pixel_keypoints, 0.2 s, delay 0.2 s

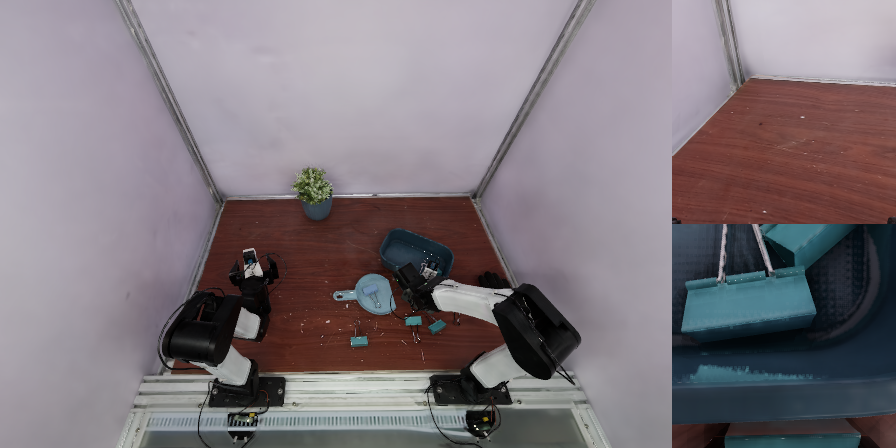R 284 238 910, 30 19 94, 86 37 -35, 50. L -273 120 886, -33 -64 69, 94 -20 27, 87. Camera 874, -1 -64 -77

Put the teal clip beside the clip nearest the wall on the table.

R584609500572597503596615497 L422599500
